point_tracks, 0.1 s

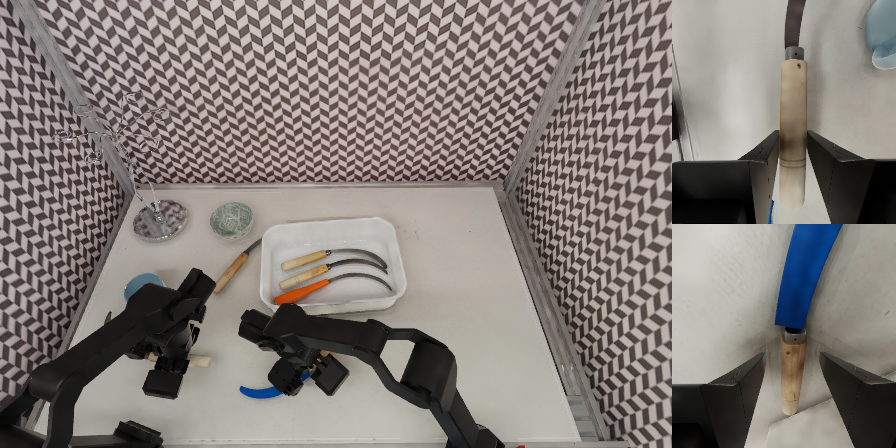R -45 296 874, 20 45 87, -74 -52 44, 49. L -325 282 827, -22 61 76, 9 -77 64, 20. Camera 890, -1 -63 -78
0: (300.6, 348.7, 0.769)
1: (327.2, 368.8, 0.859)
2: (304.7, 347.9, 0.889)
10: (175.5, 336.6, 0.736)
11: (183.8, 349.6, 0.840)
12: (177.1, 368.6, 0.814)

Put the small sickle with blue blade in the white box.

0: (301.5, 350.3, 0.775)
1: (321.0, 364.1, 0.873)
2: (311.4, 355.1, 0.886)
10: (175.4, 336.7, 0.735)
11: (182.2, 354.3, 0.833)
12: (178.9, 363.7, 0.821)
